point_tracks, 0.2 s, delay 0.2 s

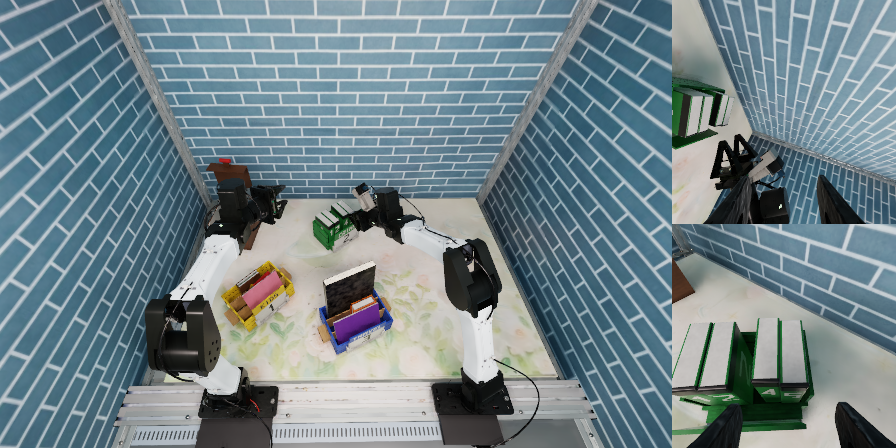R 73 -41 1003, -53 -19 83, 79 -48 39, 61. L -156 -86 838, 52 -44 73, -4 -87 -50, 46. Camera 895, 1 -65 -76
0: (379.2, 218.2, 0.903)
1: (348.0, 217.8, 0.987)
2: (365.5, 207.2, 1.018)
10: (252.7, 211.3, 0.750)
11: (281.1, 184.0, 0.822)
12: (284.1, 204.7, 0.854)

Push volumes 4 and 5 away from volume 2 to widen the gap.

0: (375.3, 217.8, 0.919)
1: (345.2, 219.4, 1.004)
2: (362.0, 208.9, 1.037)
10: (252.8, 211.3, 0.750)
11: (281.2, 184.0, 0.821)
12: (284.2, 204.7, 0.854)
